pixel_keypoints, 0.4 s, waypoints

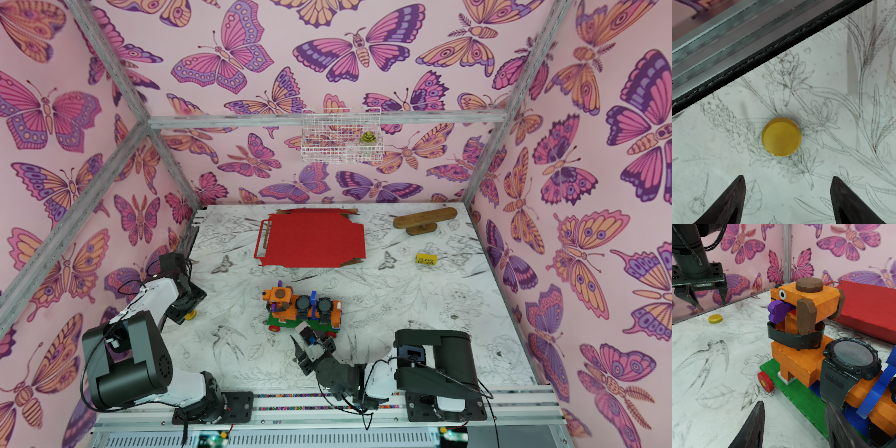R -97 298 780, -63 -45 63, 76 -52 39, 43. L -456 259 884, -27 49 83, 48 -68 56, 61. Camera 906, -1 -63 -77

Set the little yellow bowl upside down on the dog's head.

R491714500454676498475651502 L346614537363611535341647532
